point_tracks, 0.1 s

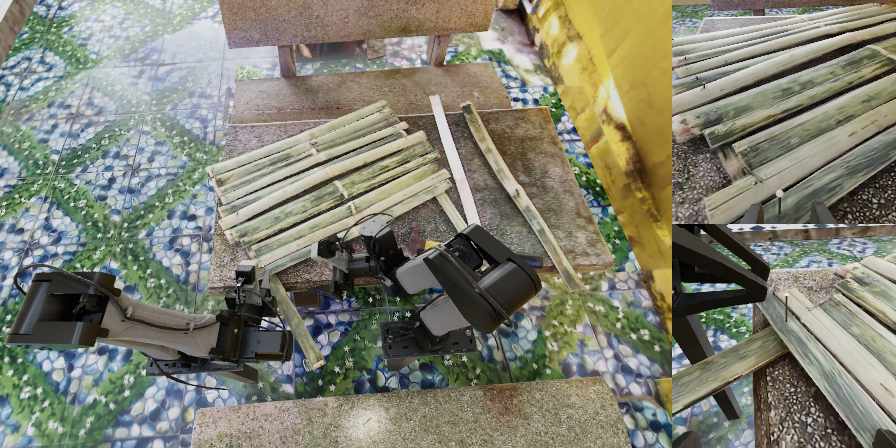R -49 106 846, -92 13 38, 6 -88 46, 92. L -169 113 819, 9 -70 71, 100 6 -6, 26. Camera 856, 0 -46 -89
0: (363.5, 264.8, 0.801)
1: (312.5, 292.8, 0.820)
2: (316.8, 247.5, 0.872)
10: (247.2, 321.8, 0.734)
11: (271.2, 275.1, 0.818)
12: (251.0, 273.6, 0.821)

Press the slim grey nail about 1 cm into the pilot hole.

0: (363.5, 264.7, 0.801)
1: (312.5, 292.7, 0.820)
2: (316.8, 247.4, 0.872)
10: (247.1, 314.7, 0.706)
11: (268.8, 273.8, 0.807)
12: (247.1, 271.1, 0.802)
